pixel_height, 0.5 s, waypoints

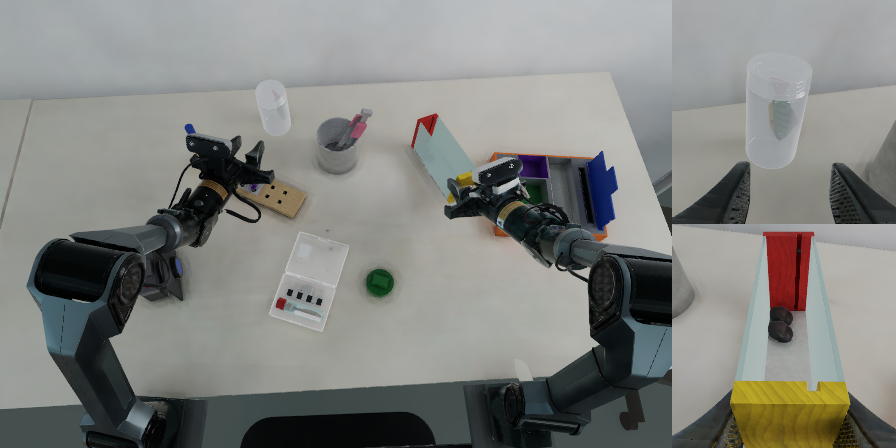R 242 765 413, -38 51 77, 91 8 40, 44. L -177 739 479, 32 29 90, 95 -8 -30, 45. Camera 860, -1 92 39, 100 1 0

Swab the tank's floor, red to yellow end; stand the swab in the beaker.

R488160129498532513456 L219143163512476506499
